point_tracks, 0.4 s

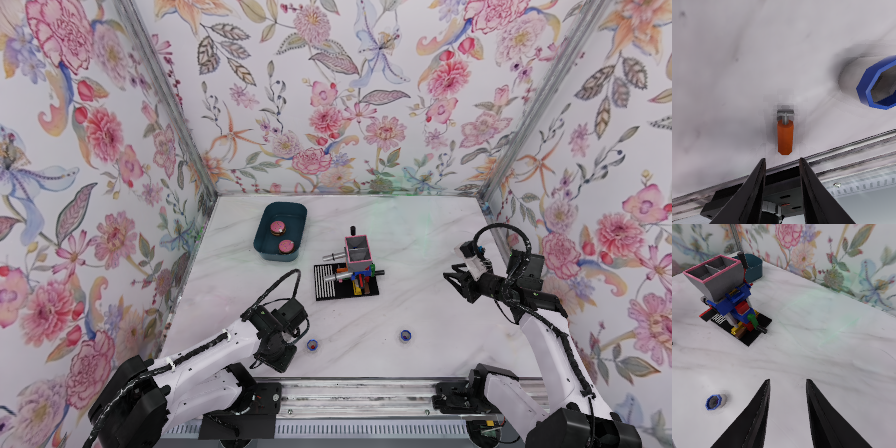R 319 134 789, -52 -15 84, 78 -49 40, 36. L -158 370 785, -2 65 76, 90 34 -27, 36. Camera 882, 1 -63 -77
0: (495.3, 287.2, 0.688)
1: (445.7, 278.5, 0.778)
2: (458.4, 267.1, 0.800)
10: (271.5, 345.3, 0.693)
11: (286.8, 364.6, 0.777)
12: (269.4, 355.0, 0.792)

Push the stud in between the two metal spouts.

0: (495.4, 287.2, 0.688)
1: (445.9, 278.4, 0.778)
2: (458.5, 267.2, 0.801)
10: (273.8, 345.9, 0.706)
11: (289.3, 363.9, 0.791)
12: (272.1, 354.4, 0.807)
